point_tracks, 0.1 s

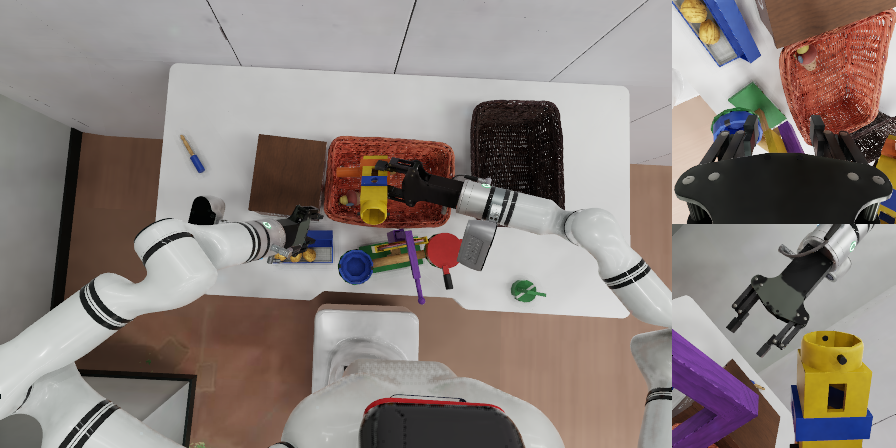R 88 -85 684, -90 -28 35, -8 -66 -74, 44. L -46 8 709, 41 -8 91, 32 -92 -22, 43. Camera 955, -1 -8 -100
0: (450.9, 193.7, 0.643)
1: (384.3, 190.1, 0.708)
2: (384.8, 163.4, 0.660)
10: (276.0, 235.1, 0.600)
11: (316.4, 212.8, 0.702)
12: (306.2, 243.9, 0.716)

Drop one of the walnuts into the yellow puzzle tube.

0: (452.9, 191.6, 0.644)
1: (386.4, 181.0, 0.695)
2: (386.7, 172.0, 0.681)
10: (281.3, 238.0, 0.616)
11: (318.9, 218.1, 0.721)
12: (306.4, 247.5, 0.734)
